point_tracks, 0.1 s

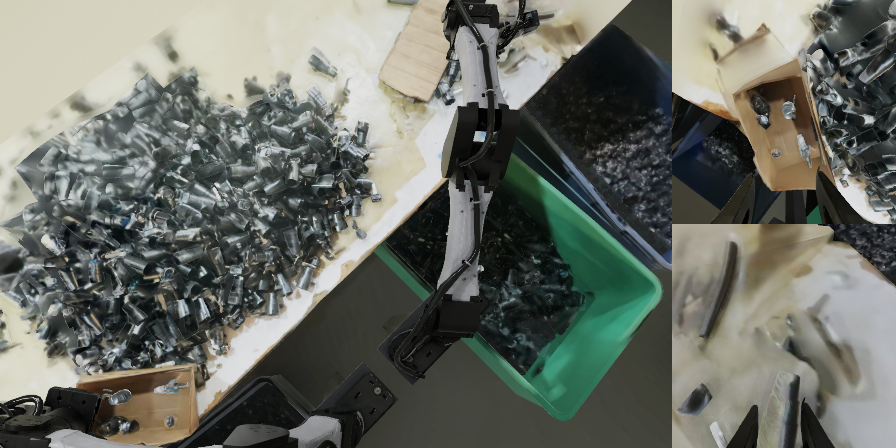R 331 -378 1068, 57 -10 82, 20 98 -1, 27. L -381 290 750, -21 18 96, 19 -96 22, 42. Camera 993, 0 -21 -98
0: (471.7, 35.5, 0.970)
1: (489.1, 36.1, 1.068)
2: (493.6, 57.7, 1.068)
10: (55.1, 436.5, 0.634)
11: (87.6, 396.4, 0.756)
12: (75.2, 439.7, 0.743)

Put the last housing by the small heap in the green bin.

0: (475.5, 32.8, 0.952)
1: (494.1, 34.4, 1.049)
2: (498.2, 54.5, 1.048)
10: (55.2, 436.6, 0.634)
11: (87.6, 396.5, 0.756)
12: (75.2, 439.6, 0.743)
